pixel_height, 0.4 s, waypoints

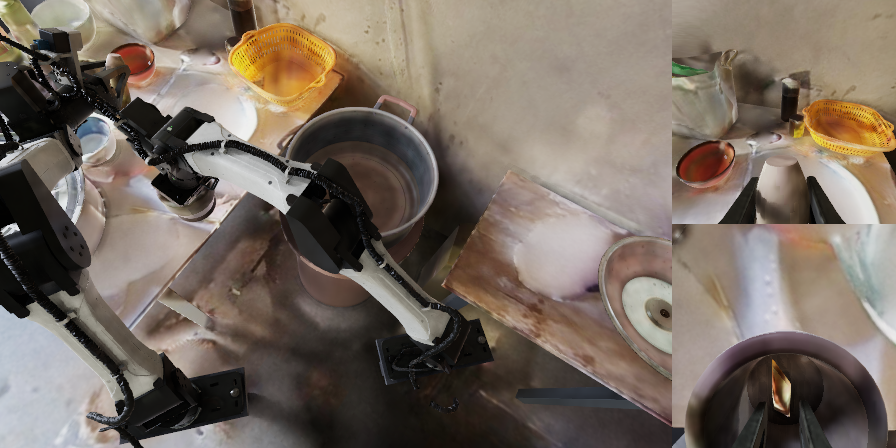R -268 651 373, -32 93 19, 52 0 85, 23. L -385 519 550, 38 11 92, 92 -4 -38, 34. Camera 727, 5 91 42, 100 -5 0

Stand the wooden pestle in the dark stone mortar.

R176163176516496528499 L116069209500500500466
